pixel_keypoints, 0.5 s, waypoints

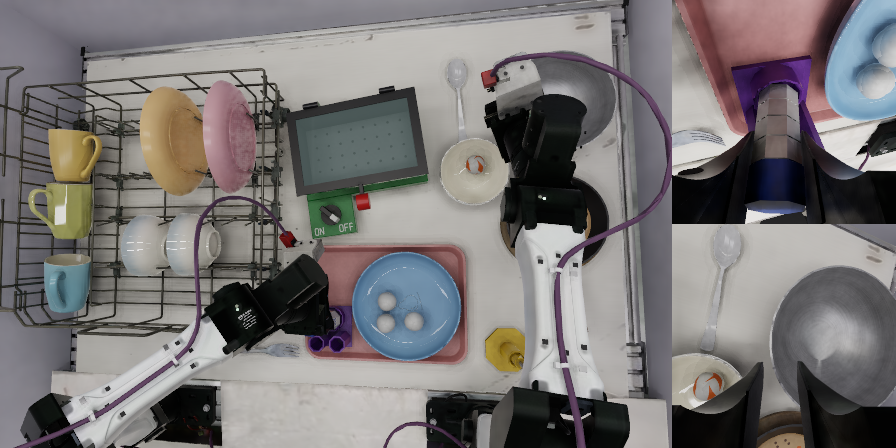R 288 -167 709, 7 -72 69, 87 -29 -39, 26. L -29 175 811, 42 10 90, 91 -4 -42, 34. Camera 876, -19 -8 -98

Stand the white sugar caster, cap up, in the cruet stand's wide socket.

R698415500666351499693336502 L449655507486644518475643499
